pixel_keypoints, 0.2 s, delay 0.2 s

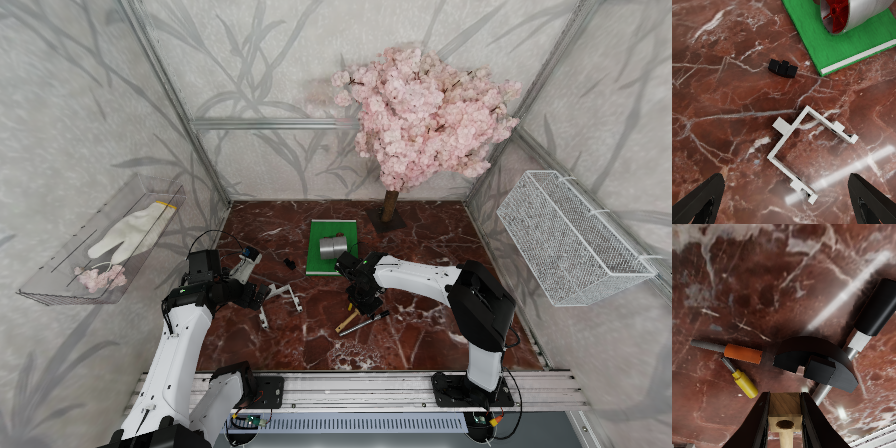R 79 275 756, -5 69 72, 63 58 -51, 21. L -242 181 690, 25 12 96, 91 32 -27, 96. Camera 797, 0 -64 -77

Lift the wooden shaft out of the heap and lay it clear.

R529598483522621479525628493 L391600500435602500404580500
